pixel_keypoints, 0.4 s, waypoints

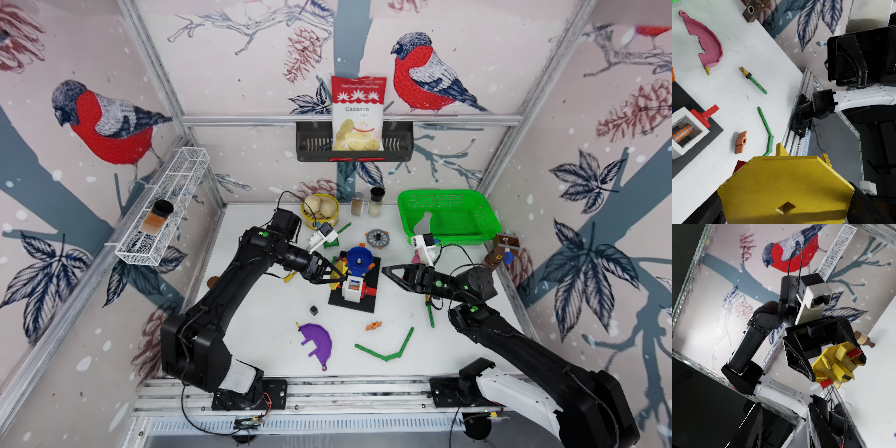R 128 114 654, -96 -27 -2, -8 19 98, 31. L -1 133 716, 88 39 28, 28 5 -96, 75. Camera 901, 1 -65 -76

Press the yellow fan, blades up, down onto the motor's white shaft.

R600589500556567507551567496 L465549463514565470510562420
